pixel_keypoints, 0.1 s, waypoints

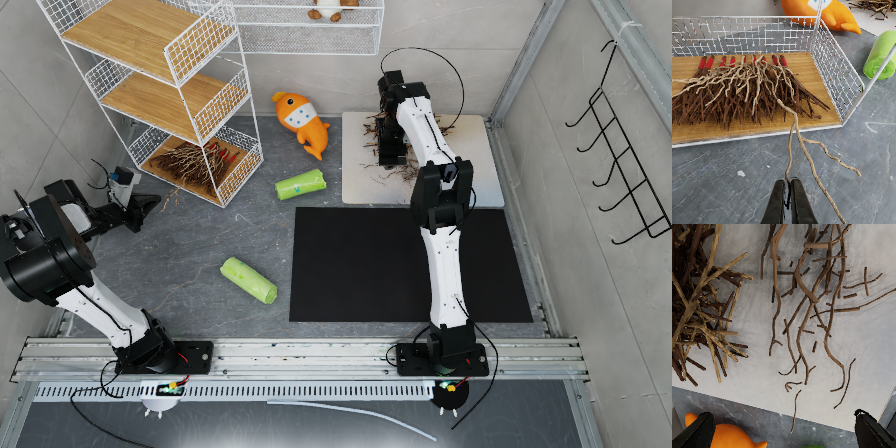R 136 -195 1039, -4 30 95, 3 95 -30, 86. L -447 -60 948, 56 -38 73, 79 51 -34, 4. Camera 891, 3 -51 -86

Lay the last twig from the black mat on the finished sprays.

R558359500548365501551422499 L294451543339431543335426540
